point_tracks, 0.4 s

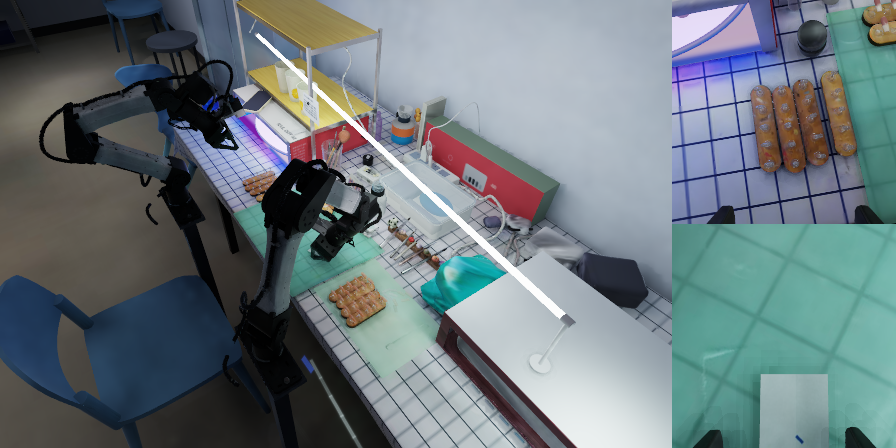R -46 70 1190, -48 40 78, 49 -62 62, 58. L -315 -250 1280, 57 39 72, 39 65 -66, 56. Camera 907, -1 -72 -70
0: (340.7, 232.4, 1.096)
1: (312.7, 258.0, 1.166)
2: (326.7, 239.9, 1.214)
10: (200.7, 119.2, 1.193)
11: (235.3, 148.2, 1.255)
12: (229.5, 135.4, 1.305)

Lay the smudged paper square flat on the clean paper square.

0: (340.7, 234.0, 1.107)
1: (312.9, 259.3, 1.176)
2: (327.1, 241.4, 1.225)
10: (200.7, 119.1, 1.194)
11: (235.2, 148.2, 1.256)
12: (229.5, 135.4, 1.305)
